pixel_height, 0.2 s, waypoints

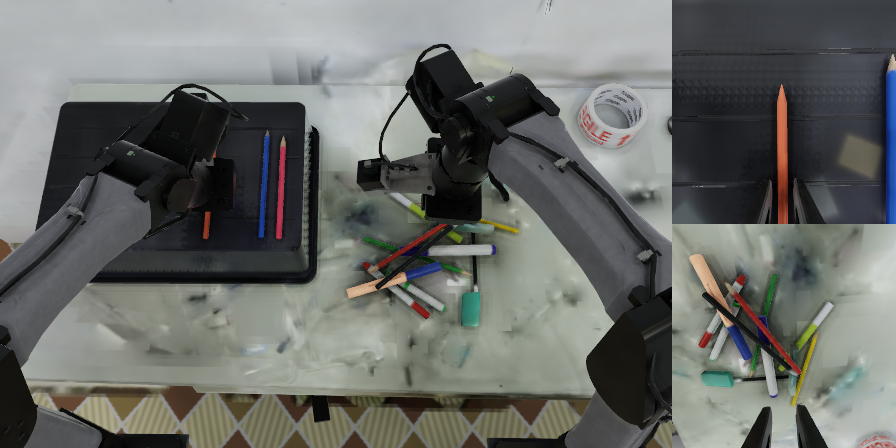R 130 728 315, -6 100 6, 7 -6 100, 19. L -182 757 355, 1 91 42, 100 0 -2, 18. Camera 877, -1 93 37, 100 1 0

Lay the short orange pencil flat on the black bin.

R383244087487432483499 L205179141499499501501
